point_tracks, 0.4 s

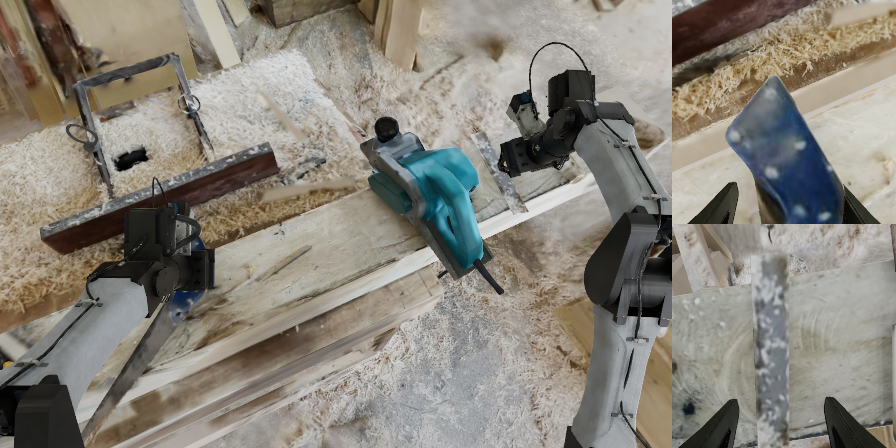R 367 -126 903, -10 12 99, 96 -25 12, 63. L -264 76 811, -1 0 100, 100 0 1, 69. Camera 806, 0 -45 -89
0: (550.5, 144.9, 0.784)
1: (497.8, 166.9, 0.898)
2: (535.1, 157.4, 0.908)
10: (167.5, 273.0, 0.691)
11: (216.0, 265.5, 0.811)
12: (167.2, 265.8, 0.810)

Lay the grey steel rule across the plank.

0: (543.4, 148.5, 0.793)
1: (491.8, 169.6, 0.906)
2: (528.0, 160.5, 0.917)
10: (170.5, 282.1, 0.713)
11: (206.0, 278.4, 0.833)
12: (180.3, 278.5, 0.832)
